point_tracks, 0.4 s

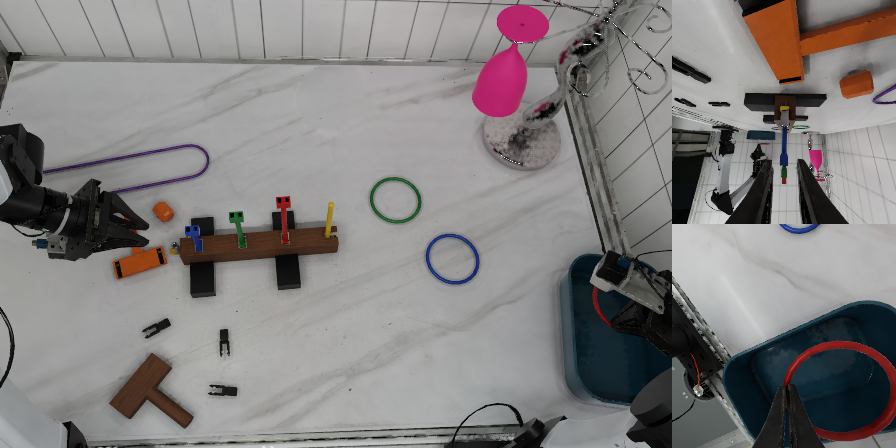R 412 146 776, -38 35 86, 53 -68 51, 6. L -294 16 793, 68 26 68, -11 -89 45, 23. Camera 849, 6 -42 -90
0: (699.2, 306.2, 0.673)
1: (617.5, 331.1, 0.769)
2: (622.0, 317.4, 0.782)
10: (54.3, 212.2, 0.711)
11: (139.3, 221.7, 0.803)
12: (137.7, 247.6, 0.784)

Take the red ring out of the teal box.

0: (695.4, 297.5, 0.670)
1: (615.0, 322.5, 0.767)
2: (618.2, 311.6, 0.778)
10: (54.4, 212.1, 0.711)
11: (139.3, 221.7, 0.803)
12: (137.7, 247.8, 0.783)
